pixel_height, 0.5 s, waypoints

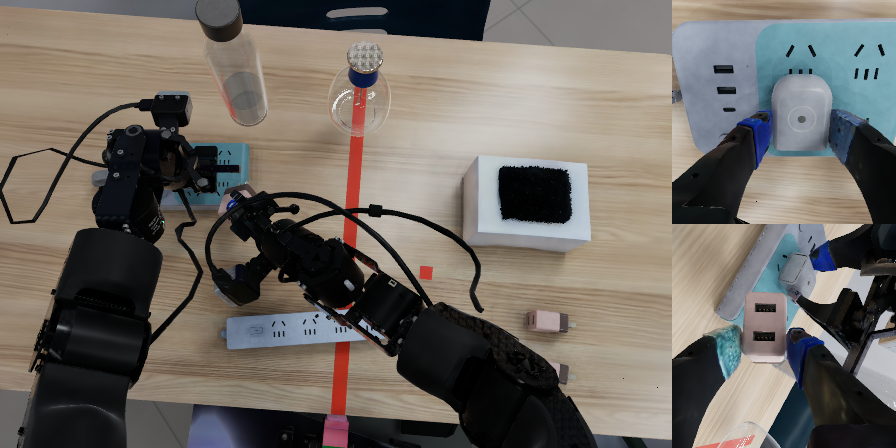R -118 688 191, -62 59 52, -45 -81 38, 26. L -196 723 257, 1 97 24, 100 -1 0, 36. Camera 769, 2 97 25, 100 -2 0

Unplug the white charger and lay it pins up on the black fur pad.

R240213081500500500488 L194181047500500496487
